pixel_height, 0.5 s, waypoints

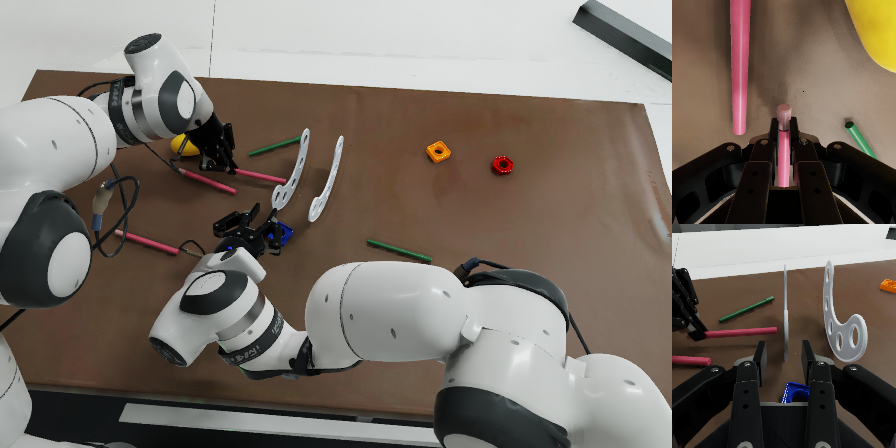R -133 826 484, 31 32 90, 95 0 -33, 35. L -229 897 641, 27 96 -6, 25 0 97, 11. Camera 929, 1 87 48, 100 -1 0

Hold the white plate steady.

R269208098500500500490 L231168032500500500489
